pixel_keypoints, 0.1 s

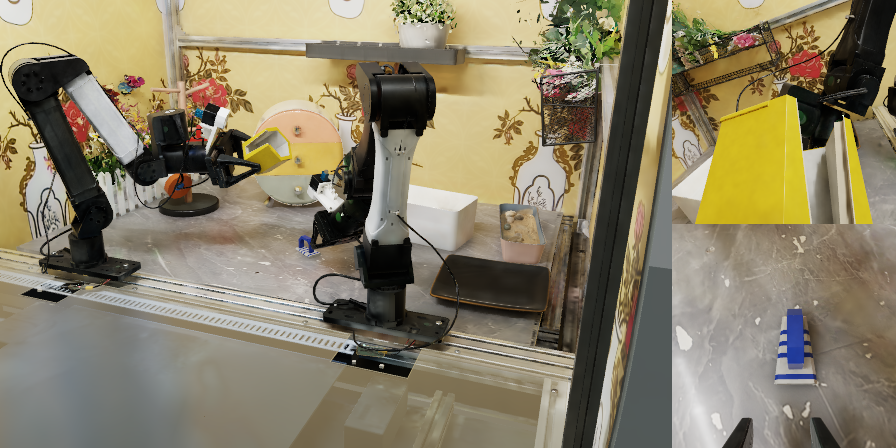R -28 37 1298, -49 47 74, 77 -16 62, 34. L -151 -130 1240, 98 0 -21, -16 63 -76, 68. Camera 528, 0 -94 -34

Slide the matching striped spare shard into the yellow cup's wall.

R515480504475523507499512508 L367403500419418503428385497
